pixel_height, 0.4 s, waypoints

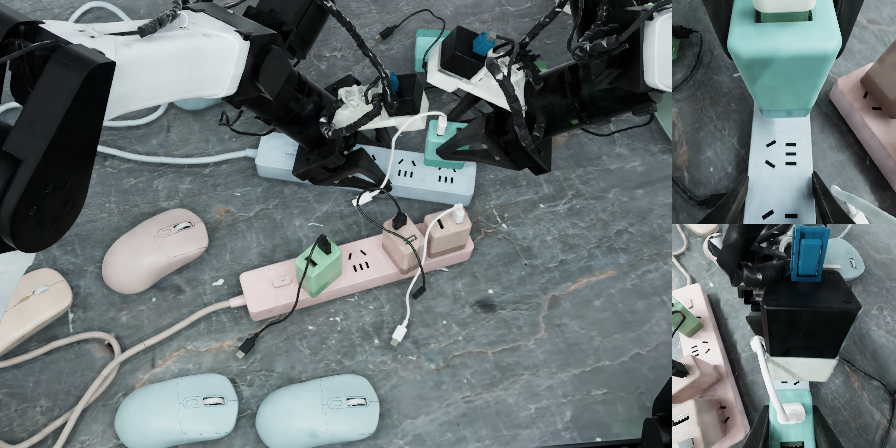R 110 629 459, -75 65 12, 14 -2 99, 25. L 47 700 473, 72 68 -12, -17 1 -98, 44. Camera 724, 0 87 50, 100 0 0

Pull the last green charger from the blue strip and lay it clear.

R454140094499501499475 L380169022500499502456
